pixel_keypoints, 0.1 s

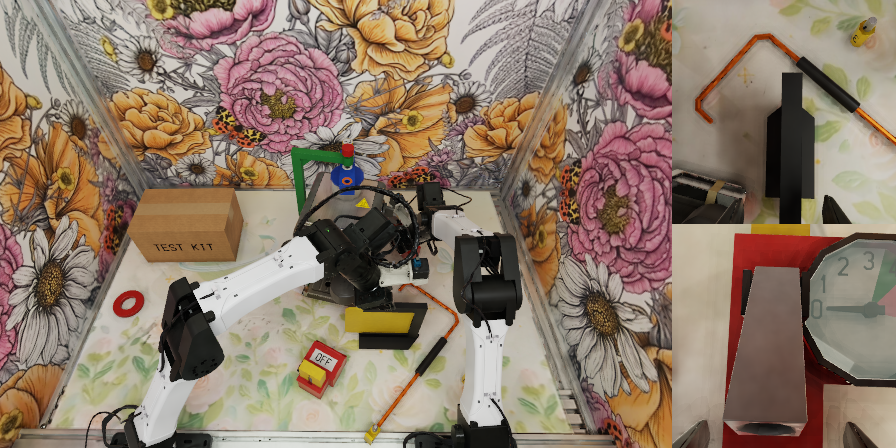R 191 41 1063, -24 22 94, 86 -41 31, 74. L 107 150 779, 52 53 67, -2 79 -61, 45. Camera 883, -1 -64 -77

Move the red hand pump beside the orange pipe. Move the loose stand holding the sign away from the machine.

R584509509551534507579511509 L529580530555643524553597529
